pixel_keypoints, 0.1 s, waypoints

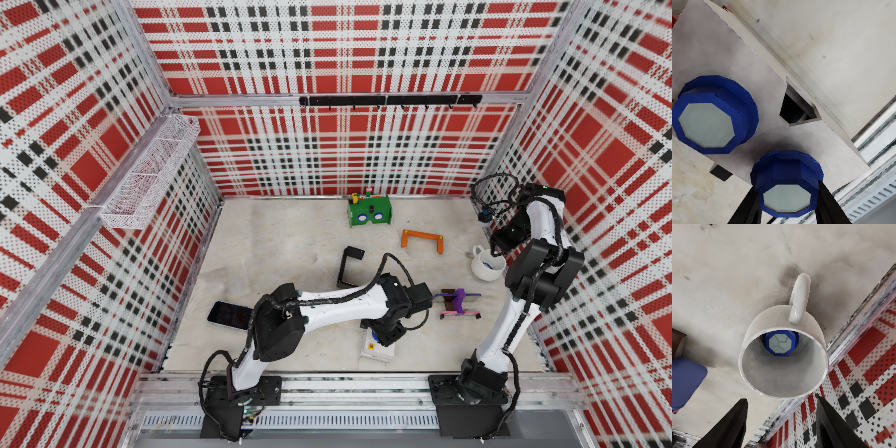R 538 87 895, 1 64 77, 86 -40 32, 45. L 126 306 772, 2 62 78, 53 66 -54, 37. Camera 885, 0 -63 -77

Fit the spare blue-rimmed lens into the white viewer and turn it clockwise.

R681505499657545501668534498 L548635491554670489543651485
